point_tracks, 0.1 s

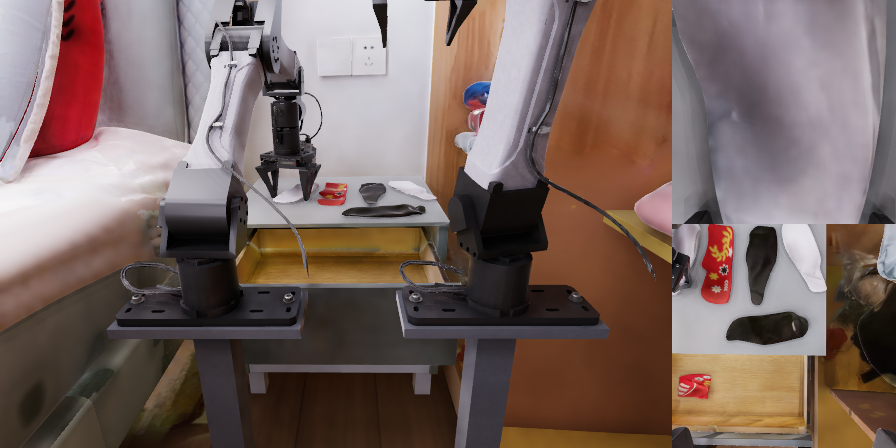R 121 -282 622, 3 66 75, 100 -2 -3, 92. L -101 -68 915, 3 94 34, 92 11 -37, 77. Camera 594, -3 -94 -35
0: (427.2, -57.1, 0.532)
1: (379.3, 37.5, 0.624)
2: (454.4, 35.3, 0.621)
10: (286.5, 137.9, 0.874)
11: (310.0, 194.7, 0.897)
12: (270.9, 191.3, 0.932)

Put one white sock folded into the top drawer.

0: (427.3, -57.2, 0.532)
1: (379.4, 37.4, 0.624)
2: (454.5, 35.2, 0.621)
10: (286.6, 140.9, 0.875)
11: (308.7, 197.5, 0.898)
12: (271.8, 194.1, 0.932)
